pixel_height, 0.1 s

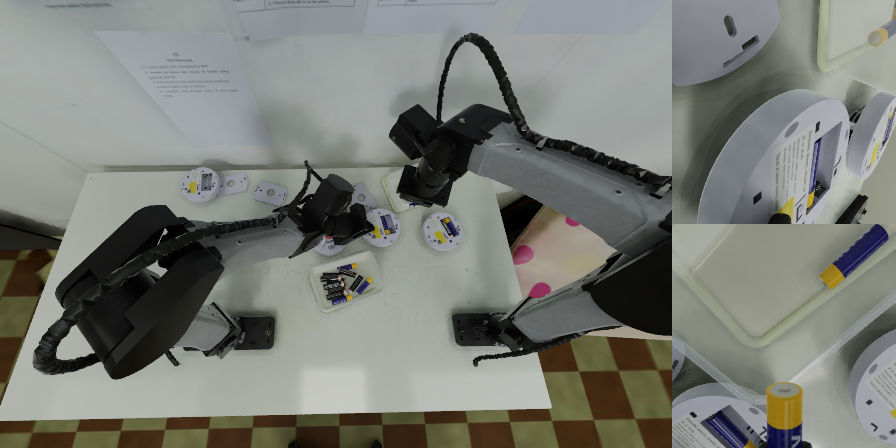R 189 518 244, 6 100 7, 94 -3 -35, 13. L 92 578 197, 75 65 14, 63 -76 18, 0. Camera 627, 1 94 34, 100 -1 0

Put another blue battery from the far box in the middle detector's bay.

R407207117498472506487 L366232030495498507500
